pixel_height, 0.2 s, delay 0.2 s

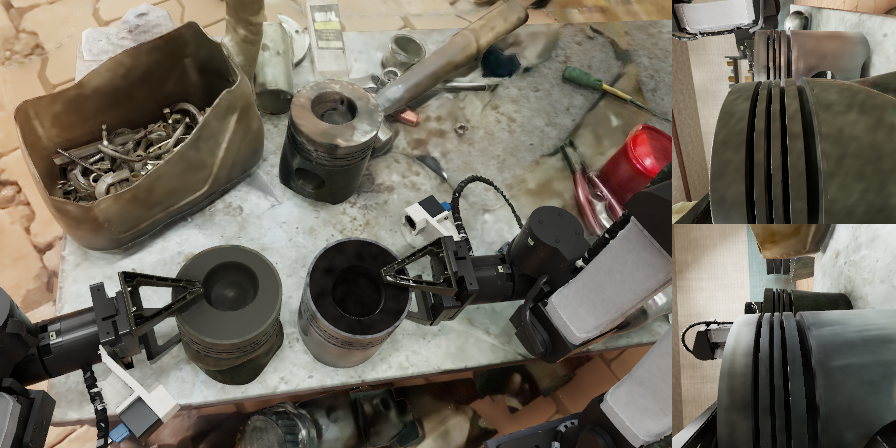R 132 522 204, -99 5 -13, 6 100 -2, 81. L -82 523 176, 92 5 38, -4 100 -4, 79. Camera 634, 12 87 48, 99 -14 0

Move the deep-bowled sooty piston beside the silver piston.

R420280121501510495501 L140303120495497499501
